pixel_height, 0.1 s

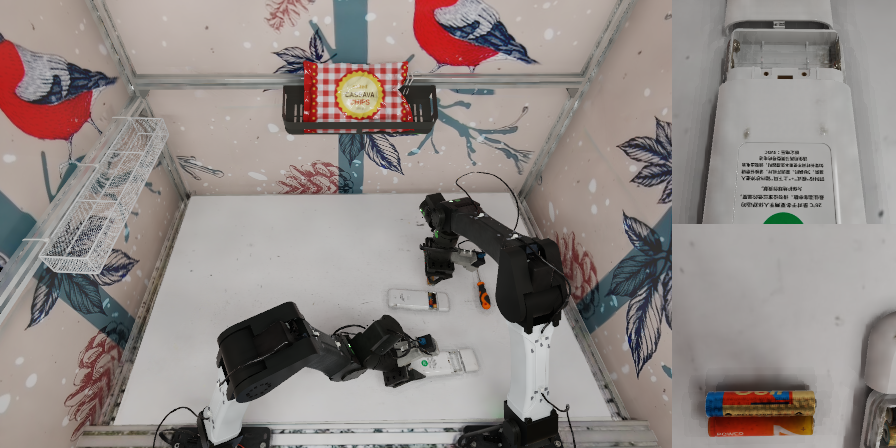R 266 838 530, 0 100 -2, -9 -2 -100, 57. L 195 868 292, 79 60 7, 9 -1 -100, 54. Camera 885, 0 77 64, 100 0 0

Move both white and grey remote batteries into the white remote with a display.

R433269056502499500501 L417364017500500500488
